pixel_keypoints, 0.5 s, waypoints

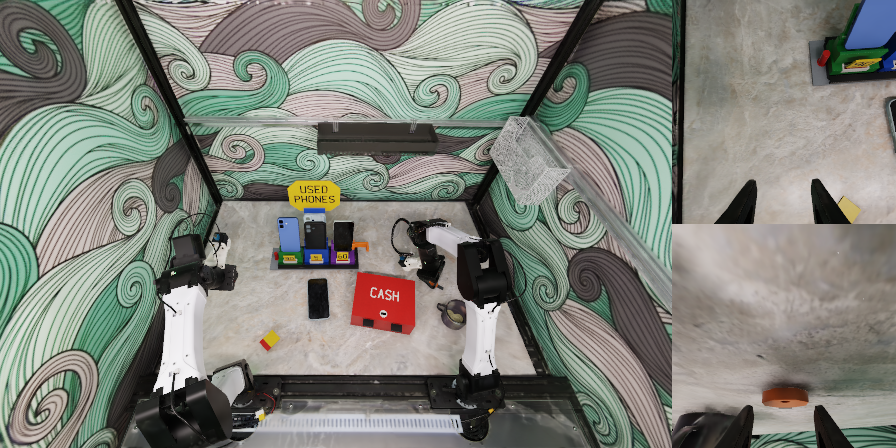R 346 202 965, 34 75 57, 53 -65 54, 42. L -309 146 784, 2 13 99, 100 5 -3, 40. Camera 894, 1 -64 -77

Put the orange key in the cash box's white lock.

R592552509593598505600575511 L373580500403577500383575500
